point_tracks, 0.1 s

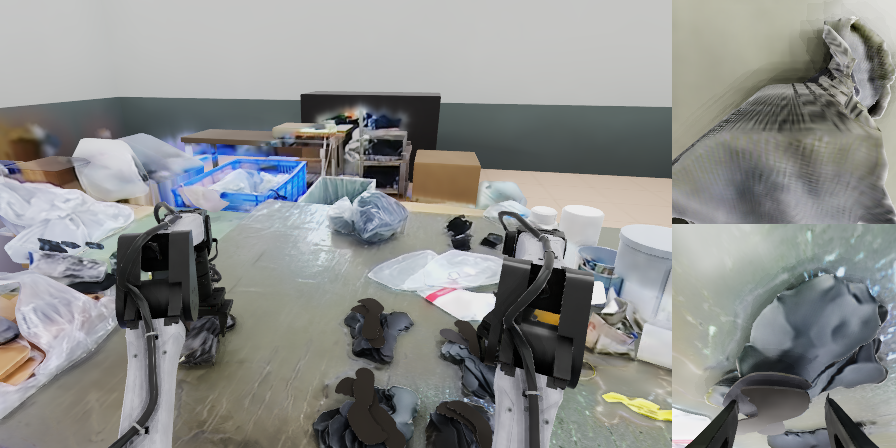R 305 245 763, -16 85 50, -71 25 -65, 59. L -287 230 844, -1 94 35, 100 -1 5, 84. Camera 560, 0 -93 -37
0: (517.7, 304.0, 0.703)
1: (502.4, 341.2, 0.789)
2: (483.9, 360.0, 0.738)
10: (195.3, 281.8, 0.802)
11: (226.6, 330.7, 0.847)
12: (177.5, 331.9, 0.842)

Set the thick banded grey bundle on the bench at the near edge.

0: (517.7, 303.9, 0.703)
1: (502.5, 341.0, 0.789)
2: (483.8, 360.1, 0.737)
10: (195.8, 280.7, 0.803)
11: (220.2, 329.7, 0.847)
12: (184.8, 330.6, 0.844)
